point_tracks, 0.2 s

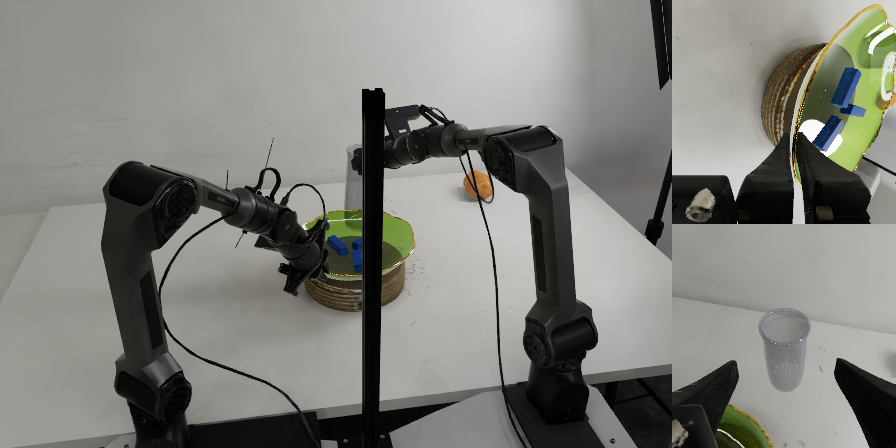R 89 -140 1341, -36 5 93, 91 -22 36, 100. L -28 90 1168, 34 43 84, 42 -87 27, 5. Camera 747, -2 -87 -50
0: (402.8, 150.4, 1.229)
1: (352.6, 164.6, 1.319)
2: (401.5, 154.2, 1.362)
10: (296.1, 246.2, 1.067)
11: (324.0, 265.7, 1.171)
12: (318.3, 277.6, 1.164)

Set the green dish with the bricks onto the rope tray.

0: (400.8, 150.9, 1.238)
1: (351.0, 165.2, 1.328)
2: (399.6, 154.6, 1.371)
10: (296.4, 246.0, 1.068)
11: (325.0, 264.1, 1.174)
12: (316.1, 281.8, 1.163)
